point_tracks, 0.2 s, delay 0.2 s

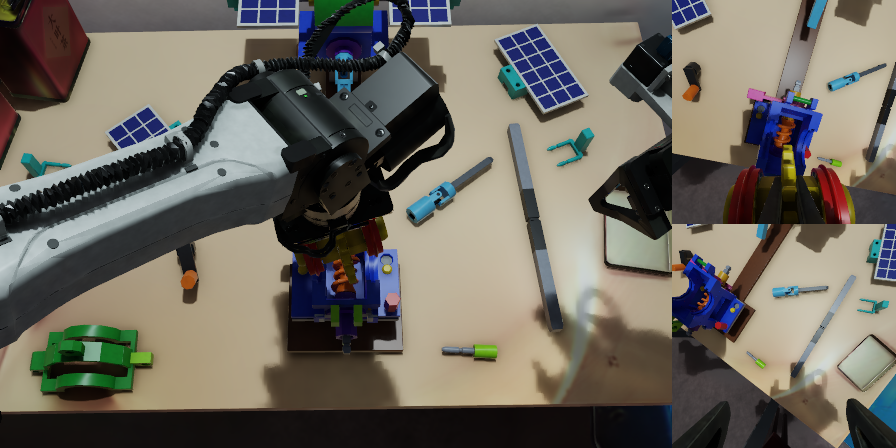R 275 -40 617, -37 11 92, 80 -46 37, 82. L -7 -17 656, 1 10 99, 95 -30 2, 10. Camera 856, -1 -41 -91
0: (754.3, 154.9, 0.506)
1: (595.7, 205.5, 0.598)
2: (665.3, 157.7, 0.636)
10: (326.1, 188.1, 0.537)
11: (343.6, 202.1, 0.657)
12: (314.8, 211.3, 0.656)

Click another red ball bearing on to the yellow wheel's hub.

0: (754.1, 154.8, 0.506)
1: (595.5, 205.5, 0.598)
2: (665.2, 157.6, 0.636)
10: (335.8, 201.9, 0.539)
11: (345.9, 191.5, 0.658)
12: (326.2, 195.7, 0.659)
